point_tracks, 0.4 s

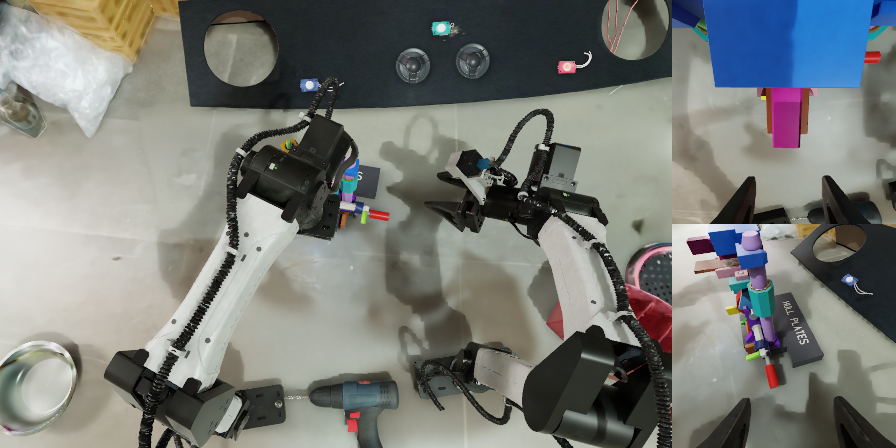R 185 -60 691, -79 -23 57, 45 -84 29, 59. L -47 -7 643, 0 14 99, 98 19 -3, 47. Camera 829, 0 -31 -95
0: (506.5, 203.9, 0.622)
1: (429.4, 208.9, 0.679)
2: (445.6, 173.5, 0.702)
10: (301.4, 206.1, 0.524)
11: (327.5, 223.3, 0.642)
12: (288.7, 216.0, 0.644)

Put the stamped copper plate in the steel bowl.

0: (538.7, 185.2, 0.539)
1: (446.5, 184.4, 0.584)
2: (466.8, 144.9, 0.608)
10: (301.3, 206.2, 0.524)
11: (327.7, 223.3, 0.641)
12: (288.6, 215.9, 0.644)
